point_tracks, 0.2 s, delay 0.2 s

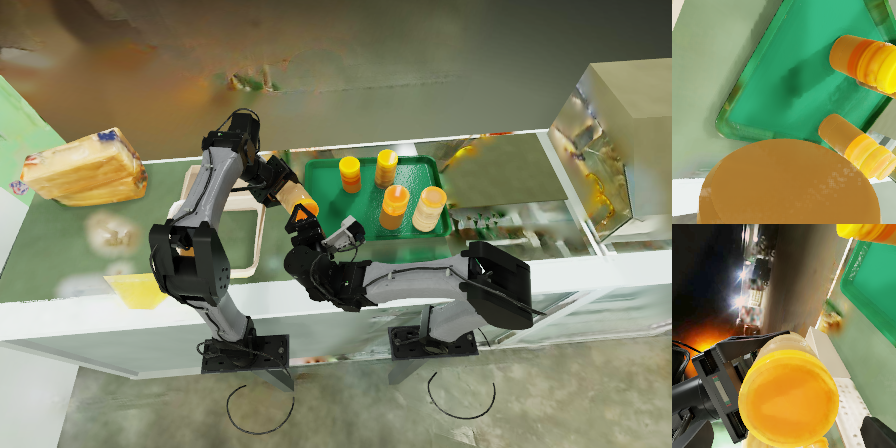R -65 -7 795, -22 -73 65, 27 60 75, 89. L -116 -81 878, 50 27 82, 66 -73 -16, 59. Camera 897, -2 -50 -86
0: (316.7, 263.5, 0.717)
1: (298.6, 205.8, 0.754)
2: (314.8, 234.8, 0.836)
10: (256.3, 172.7, 0.779)
11: (299.5, 179.4, 0.871)
12: (279.3, 203.1, 0.884)

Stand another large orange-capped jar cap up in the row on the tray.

0: (310.5, 246.8, 0.744)
1: (290.1, 192.1, 0.777)
2: (305.4, 221.1, 0.862)
10: (256.3, 172.8, 0.779)
11: (298.1, 181.1, 0.872)
12: (280.7, 201.6, 0.883)
